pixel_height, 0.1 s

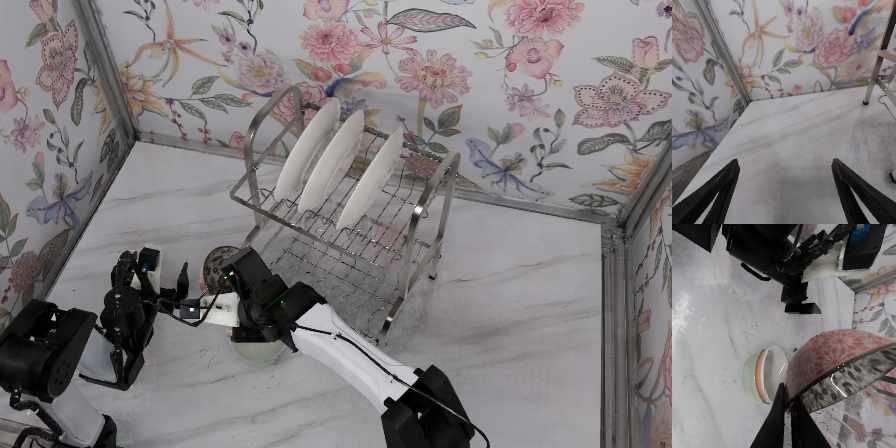R -170 1012 568, -45 77 44, 2 -49 87, 5. L -339 1091 713, 11 16 98, 97 18 -14, 94. Camera 1204, 0 80 59, 100 0 0

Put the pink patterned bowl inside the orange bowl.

R248321155495487466495 L160264112
